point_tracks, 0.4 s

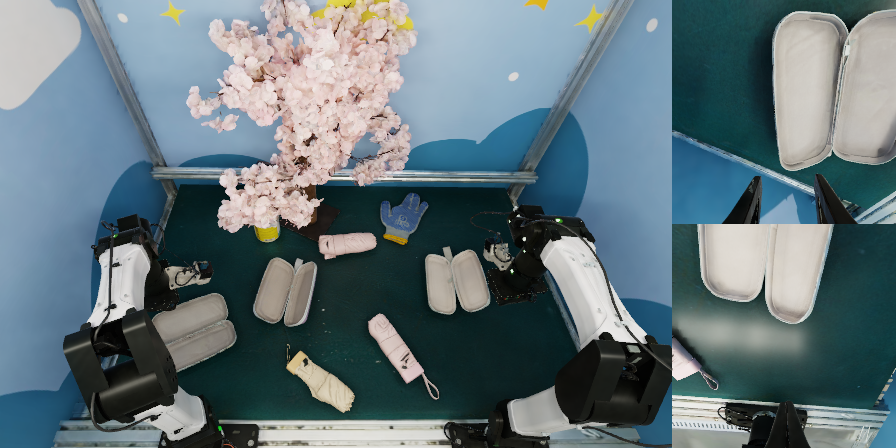R 364 169 801, -3 64 77, 99 -10 12, 0. L -386 173 836, -9 54 84, 42 78 -46, 37. Camera 891, 3 -63 -78
0: (524.5, 271.5, 0.709)
1: (496.8, 301.2, 0.800)
2: (505.3, 300.0, 0.802)
10: (150.9, 277.1, 0.736)
11: (171.1, 310.0, 0.823)
12: (165.9, 288.4, 0.850)

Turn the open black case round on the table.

0: (524.5, 271.5, 0.708)
1: (496.8, 301.1, 0.800)
2: (505.3, 300.0, 0.802)
10: (151.1, 277.7, 0.736)
11: (172.0, 311.9, 0.820)
12: (167.1, 290.8, 0.848)
